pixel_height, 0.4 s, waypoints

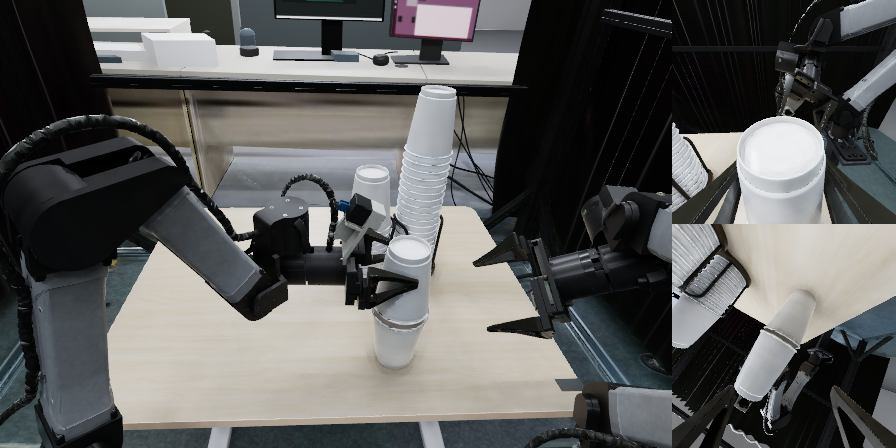R 222 397 420, -81 54 25, 6 48 -87, 92. L 107 379 457, 100 2 1, 1 0 -100, 71. Camera 571, 1 56 83, 100 -2 0

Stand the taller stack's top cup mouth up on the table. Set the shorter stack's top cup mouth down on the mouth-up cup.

R489294175500500500501 L404271186500501501498
